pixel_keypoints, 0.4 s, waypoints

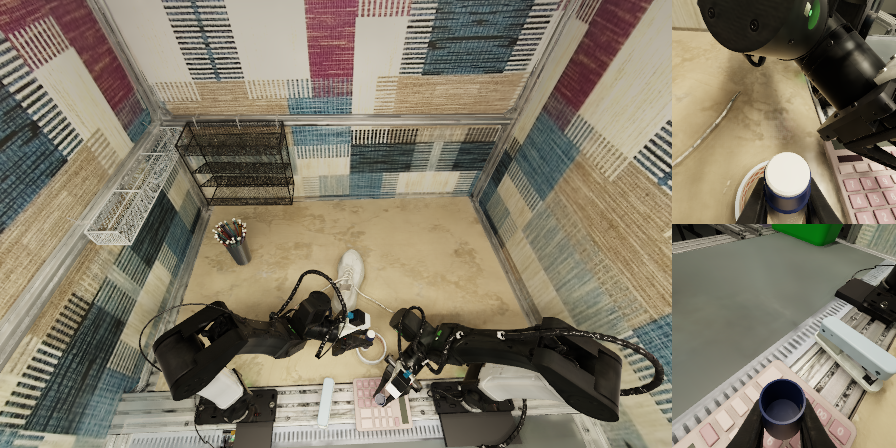R 111 422 691, -68 73 -9, -70 -60 38, 24. L 84 306 759, 93 28 23, -5 72 -69, 25. Camera 879, -1 -64 -77

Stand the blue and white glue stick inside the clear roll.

R580708504556777497545760495 L492655499534677503535657491
